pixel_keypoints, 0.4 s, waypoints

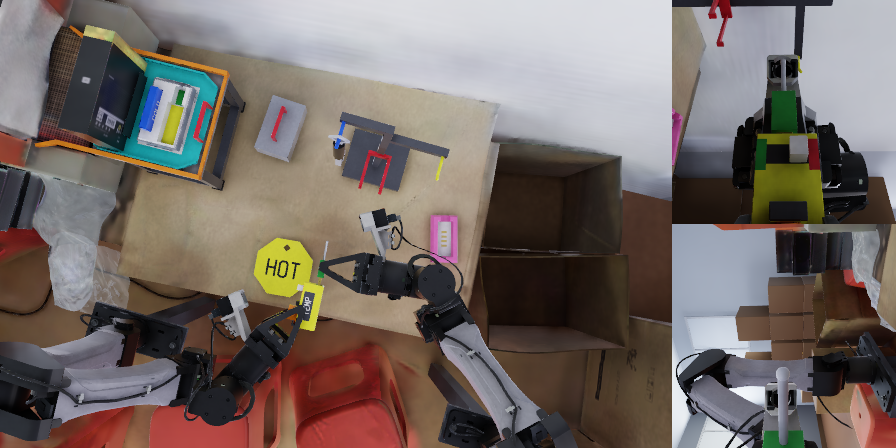R -15 74 780, -99 -16 3, 2 8 100, 15. L -64 149 773, 68 -73 5, 0 -6 -100, 30. Camera 1010, 0 -6 -100

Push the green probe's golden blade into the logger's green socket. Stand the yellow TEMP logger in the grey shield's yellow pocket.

R559584499490567510491567491 L415706499462629518463627480
